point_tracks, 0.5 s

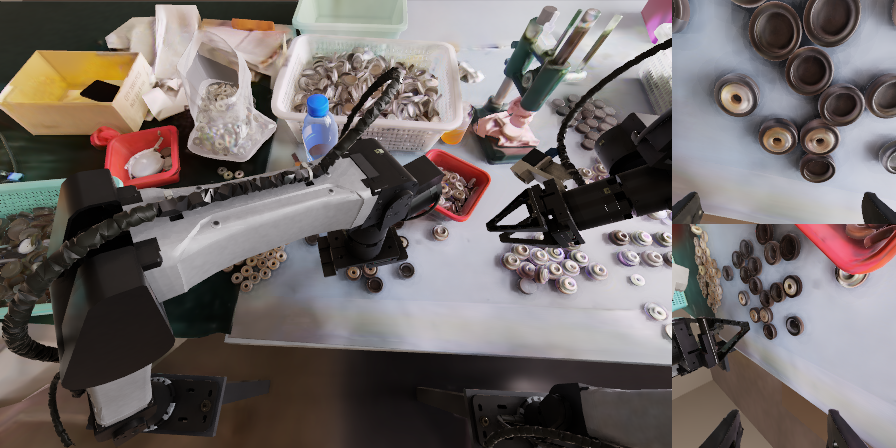R 261 11 442, -69 32 64, 72 35 60, 52. L 41 72 506, -1 49 87, 98 -18 11, 92. Camera 550, -2 -47 -88
0: (601.0, 202.9, 0.364)
1: (493.0, 223.2, 0.420)
2: (509.8, 238.7, 0.463)
10: (365.0, 233.3, 0.402)
11: (388.4, 257.7, 0.512)
12: (328.1, 270.0, 0.500)

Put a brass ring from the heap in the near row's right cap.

0: (600.9, 203.0, 0.364)
1: (493.0, 223.4, 0.420)
2: (509.8, 238.8, 0.463)
10: (356.8, 228.9, 0.384)
11: (383.9, 254.1, 0.495)
12: (321.0, 267.3, 0.484)
